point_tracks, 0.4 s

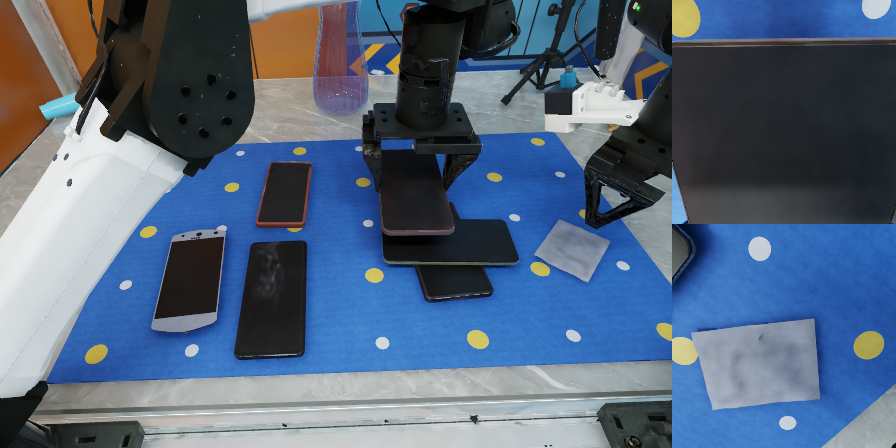R 312 -31 454, -4 66 75, 74 -49 47, 93. L 95 -54 508, 2 73 68, 100 0 -3, 82. Camera 392, -3 -72 -70
0: (689.9, 99.8, 0.364)
1: (593.5, 220.4, 0.427)
2: (636.1, 174.0, 0.480)
10: (424.7, 88.3, 0.426)
11: (453.1, 180.3, 0.507)
12: (371.3, 180.5, 0.509)

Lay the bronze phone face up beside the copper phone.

0: (653.7, 137.7, 0.385)
1: (568.1, 249.1, 0.445)
2: (600.4, 196.9, 0.505)
10: (375.8, 65.2, 0.465)
11: (405.7, 156.2, 0.542)
12: (338.8, 150.6, 0.555)
